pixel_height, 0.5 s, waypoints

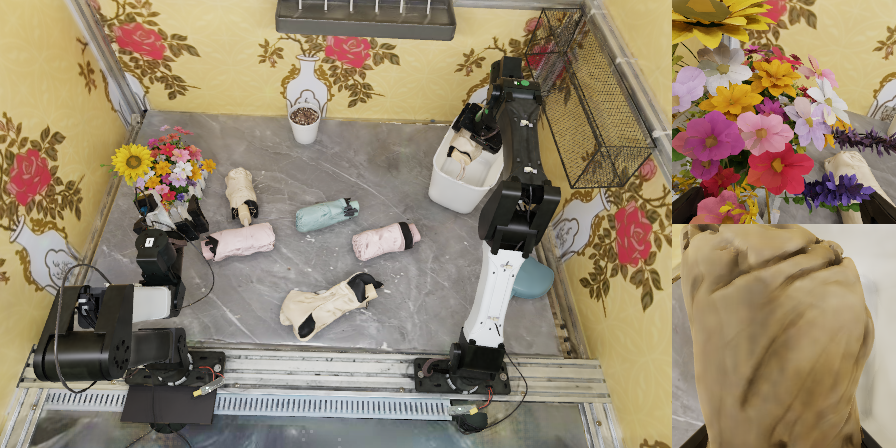R 349 742 706, -2 91 41, 85 23 -47, 70. L -344 782 521, -15 11 98, 96 -20 17, 91. Camera 927, 2 85 52, 100 -3 0

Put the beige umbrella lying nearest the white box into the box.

R467144132509499499459
